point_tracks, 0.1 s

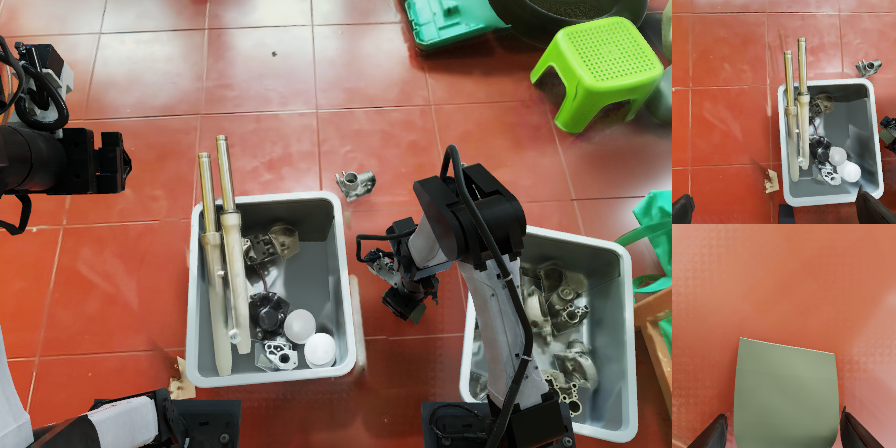R 151 165 1071, -1 43 90, 66 -68 33, 64. L -293 -67 576, 1 -7 100, 100 -2 -1, 92. Camera 1056, 1 -43 -90
0: (414.7, 282.6, 0.963)
1: (394.1, 315.0, 1.058)
2: (418.1, 286.5, 1.085)
10: (16.0, 160.2, 0.457)
11: (131.2, 165.0, 0.576)
12: (35.0, 166.9, 0.577)

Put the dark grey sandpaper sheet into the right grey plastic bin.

0: (415.2, 282.1, 0.963)
1: (395.4, 313.7, 1.059)
2: (417.7, 287.7, 1.084)
10: (15.8, 160.1, 0.456)
11: (131.2, 164.8, 0.576)
12: (34.9, 166.7, 0.577)
